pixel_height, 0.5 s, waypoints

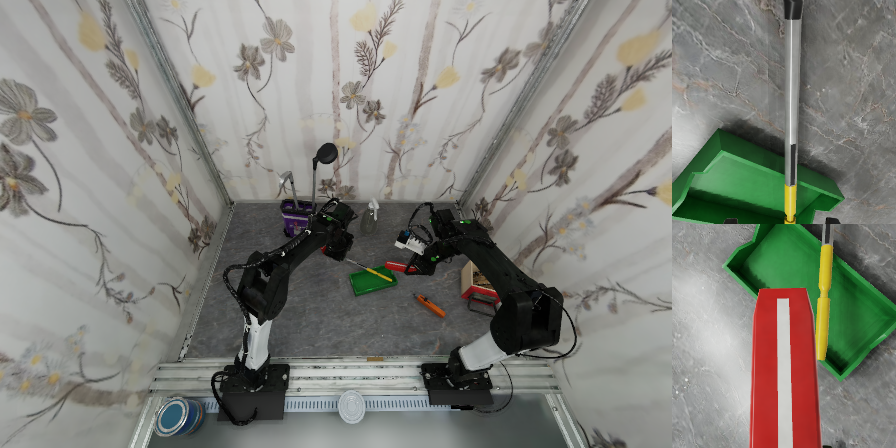R 251 725 400, -49 87 1, 46 25 85, 27. L 42 769 485, 32 93 19, 50 -33 80, 35. Camera 897, 1 78 63, 100 -1 0

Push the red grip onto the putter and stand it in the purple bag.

R411271174494500499473 L345253133502497502501
